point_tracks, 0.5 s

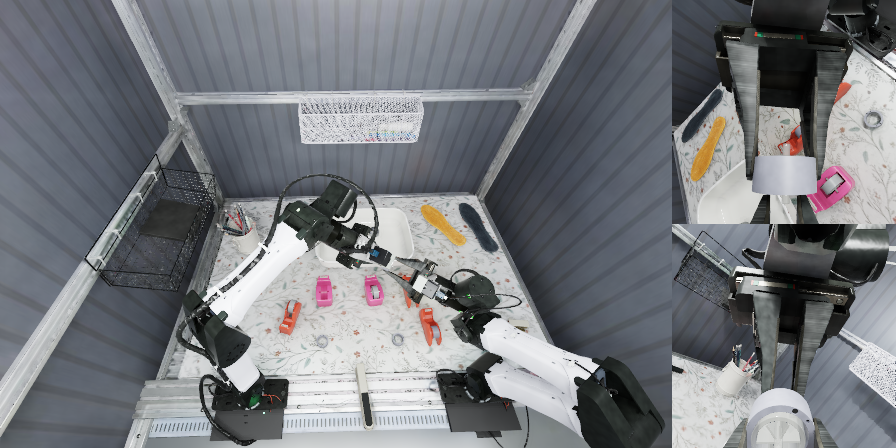R 135 100 662, -90 -44 6, 44 -90 -4, 35. L 103 83 663, 77 45 45, -47 88 -7, 16. Camera 886, -1 -63 -77
0: (437.6, 287.9, 0.655)
1: (386.9, 275.5, 0.663)
2: (397.0, 255.2, 0.661)
10: (340.4, 237.3, 0.610)
11: (375.1, 265.1, 0.662)
12: (381.9, 252.0, 0.665)

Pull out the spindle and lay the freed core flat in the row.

0: (437.6, 287.9, 0.655)
1: (390.1, 269.1, 0.662)
2: (393.8, 261.7, 0.661)
10: (341.1, 237.4, 0.612)
11: (376.0, 264.4, 0.664)
12: (381.8, 253.1, 0.667)
